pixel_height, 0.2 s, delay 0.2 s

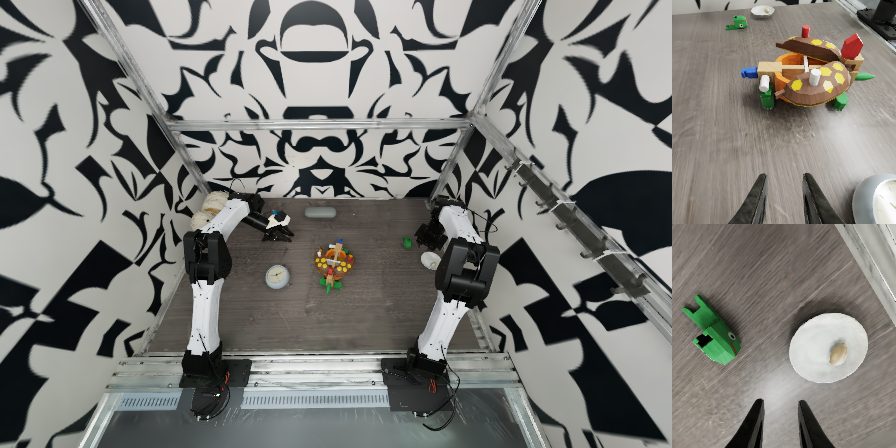R 358 715 457, 5 100 5, 76 0 -65, 24. L -180 681 481, 84 52 -19, -21 -1 -98, 24. Camera 801, 0 78 63, 100 -1 0

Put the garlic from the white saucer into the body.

R432255063494508504501 L289237120500500500501
